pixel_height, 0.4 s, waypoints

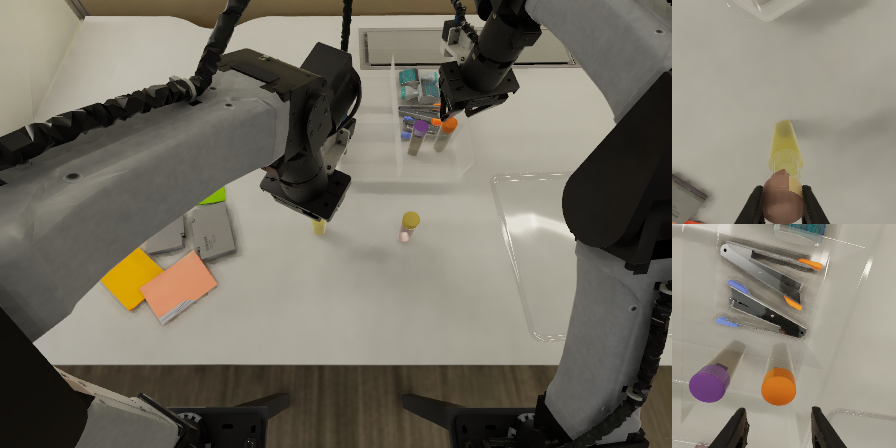R 201 436 403, -4 99 14, 98 1 22, 42. L -36 444 230, 6 99 11, 88 0 -47, 25. Camera 541, -1 91 41, 100 1 0

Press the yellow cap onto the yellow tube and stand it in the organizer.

R449129141505491500501 L269188162504481498475
